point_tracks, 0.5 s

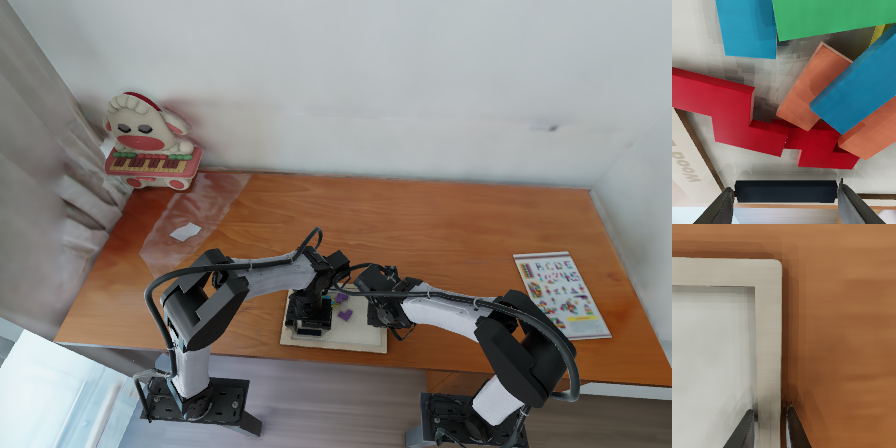R 126 239 915, 3 35 94, 100 6 -5, 17. L -67 264 888, -4 76 65, 100 7 -2, 62. Camera 906, 1 -57 -82
0: (390.6, 311.5, 0.803)
1: (377.8, 316.3, 0.916)
2: (392.4, 317.4, 0.914)
10: (308.7, 300.1, 0.810)
11: (325.6, 330.9, 0.888)
12: (293.0, 328.4, 0.889)

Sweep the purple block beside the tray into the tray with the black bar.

0: (392.1, 310.3, 0.790)
1: (374.2, 313.3, 0.905)
2: (395.2, 315.1, 0.904)
10: (306.8, 298.6, 0.796)
11: (327.5, 328.7, 0.875)
12: (291.4, 326.3, 0.880)
